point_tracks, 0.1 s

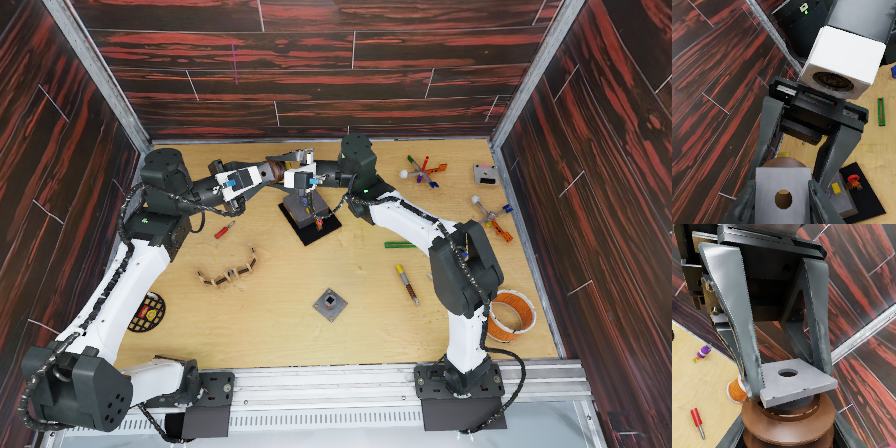R -135 -108 775, -100 -3 -3, 4 -96 -26, 49. L -146 -99 741, 81 -37 45, 34 93 16, 36. Camera 936, 1 -50 -86
0: (328.8, 174.1, 0.780)
1: (271.4, 188.5, 0.784)
2: (271.2, 155.1, 0.766)
10: (203.9, 194.6, 0.686)
11: (267.6, 187.6, 0.745)
12: (257.3, 161.1, 0.736)

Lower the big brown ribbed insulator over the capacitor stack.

0: (328.8, 174.9, 0.782)
1: (271.5, 180.5, 0.782)
2: (271.4, 165.0, 0.774)
10: (204.1, 194.7, 0.686)
11: (264.4, 179.2, 0.742)
12: (260.7, 169.6, 0.739)
